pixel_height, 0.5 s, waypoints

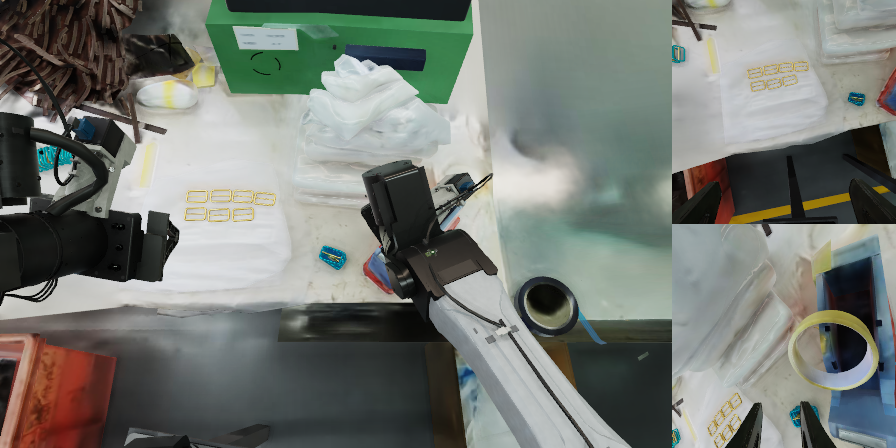R 88 582 266, 2 78 63, 57 51 -65, 28. L -230 433 176, 9 88 47, 98 -1 -17, 91. Camera 743, 0 92 39, 100 0 0

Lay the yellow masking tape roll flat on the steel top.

R390203137479538471501 L134231309500500500501
